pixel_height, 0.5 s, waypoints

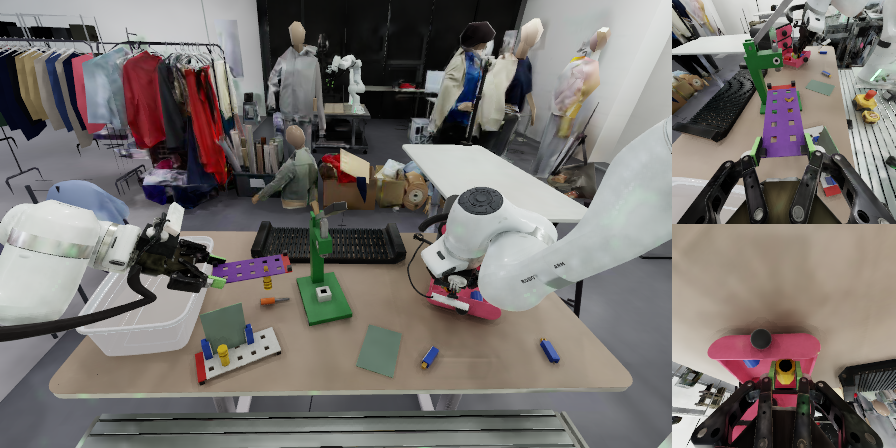R 314 528 603, 17 91 38, -92 0 40, 30. L -240 432 521, 83 49 27, 31 0 -95, 71. Camera 589, 1 50 86, 100 -2 0

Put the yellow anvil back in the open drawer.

R450291042500500500470 L222273158500500500460
